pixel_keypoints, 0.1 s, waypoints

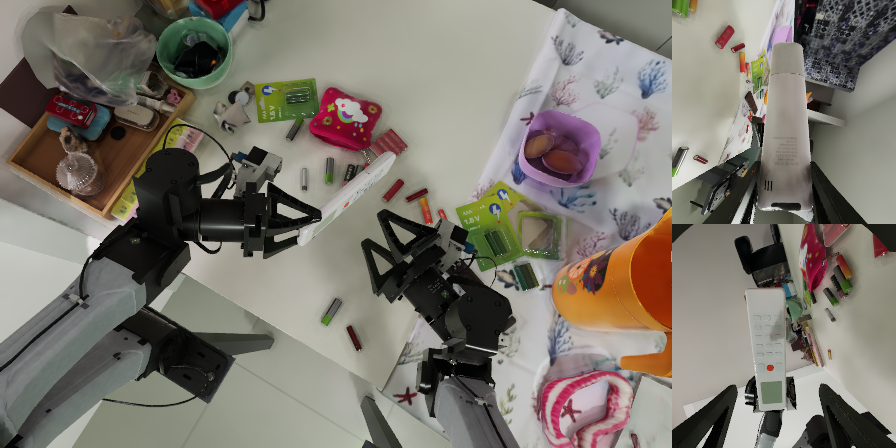R 59 13 620, -62 -73 29, -19 50 85, 85. L -36 0 591, 98 4 20, 20 -45 -87, 48. Camera 758, 0 -26 -97

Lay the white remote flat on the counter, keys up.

R603603491559477488538526487 L384495501476493534473506469
